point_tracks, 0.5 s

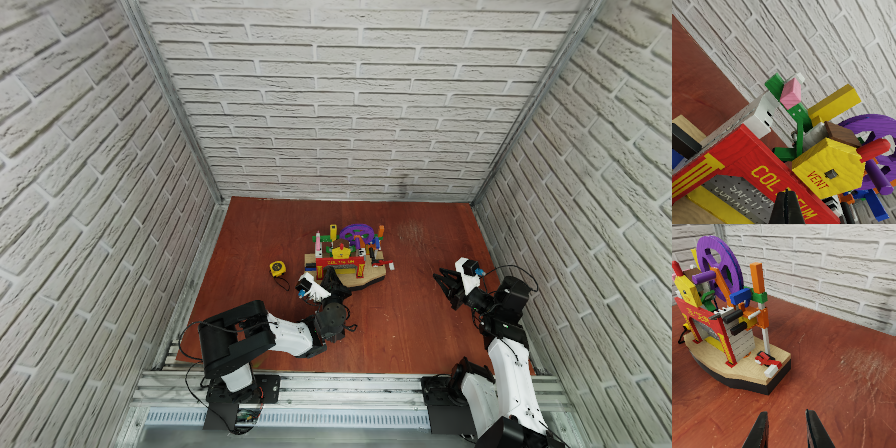R 305 148 786, -62 -46 63, 77 -49 40, 25. L -15 143 816, -6 -78 63, 62 -52 -59, 0. Camera 915, 2 -62 -79
0: (480.1, 301.4, 0.710)
1: (435.8, 279.3, 0.777)
2: (445.3, 270.6, 0.795)
10: (332.8, 310.0, 0.741)
11: (332.9, 269.9, 0.810)
12: (328.9, 272.6, 0.822)

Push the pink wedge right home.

10: (320.0, 306.5, 0.729)
11: (320.5, 264.4, 0.789)
12: (318.1, 267.2, 0.804)
